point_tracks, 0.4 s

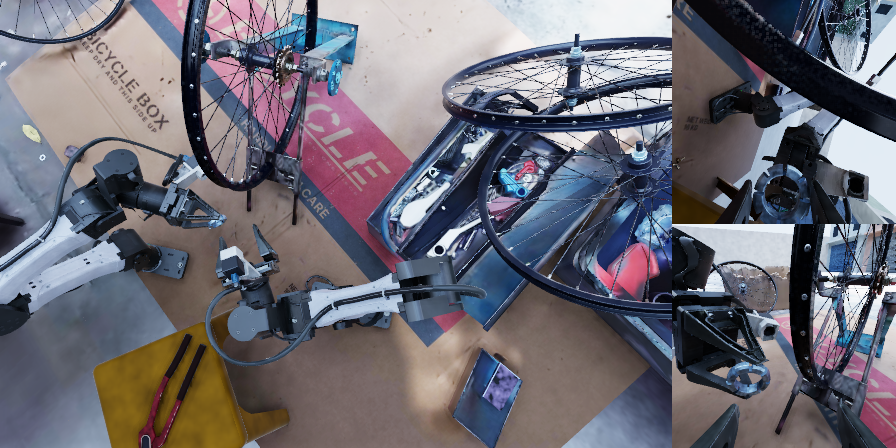R -190 25 812, -33 -92 22, 94 -34 -4, 65. L -246 -11 833, 95 30 8, 17 -26 -95, 40. Camera 1013, -11 -18 -98
0: (256.8, 295.2, 0.786)
1: (219.5, 244.1, 0.814)
2: (259.5, 229.4, 0.811)
10: (155.3, 200.0, 0.822)
11: (212.3, 214.1, 0.804)
12: (215.6, 222.4, 0.861)

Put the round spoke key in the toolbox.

0: (255.0, 295.2, 0.796)
1: (208.4, 250.3, 0.808)
2: (248.6, 231.8, 0.829)
10: (155.3, 199.6, 0.822)
11: (213.4, 217.0, 0.823)
12: (214.5, 219.7, 0.842)
